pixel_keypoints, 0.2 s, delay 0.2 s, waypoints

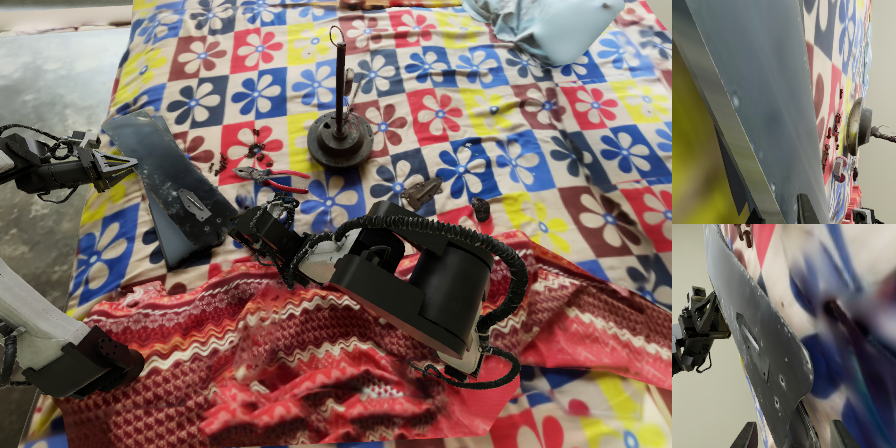R -231 3 578, -78 -26 58, 37 55 75, 40. L -528 -154 643, 72 -33 61, 43 -46 -77, 15. Camera 577, 2 -37 -93

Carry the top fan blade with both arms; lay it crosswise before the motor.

R435525519395488515413512522 L238429512300410515301420506
